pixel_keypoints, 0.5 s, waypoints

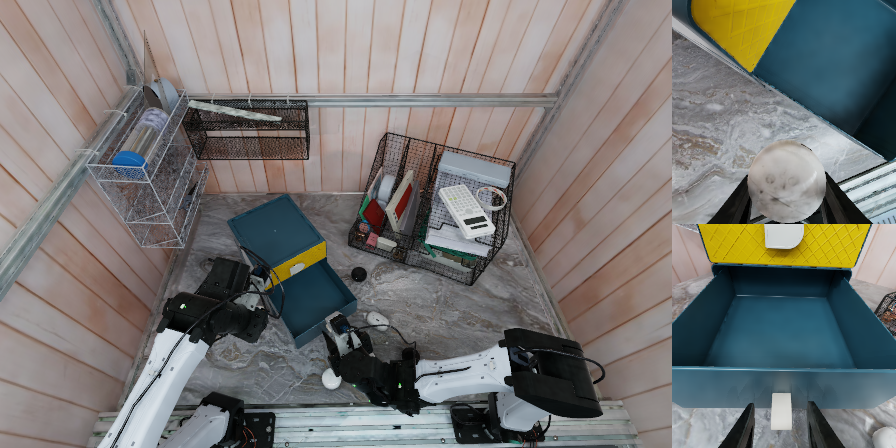R -8 256 785, -51 -38 77, 83 -44 34, 37. L -182 215 735, 15 31 94, 92 31 -25, 48. Camera 888, 0 -63 -78

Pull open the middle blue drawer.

R539728473500684482522661481 L422607535446641516430614525
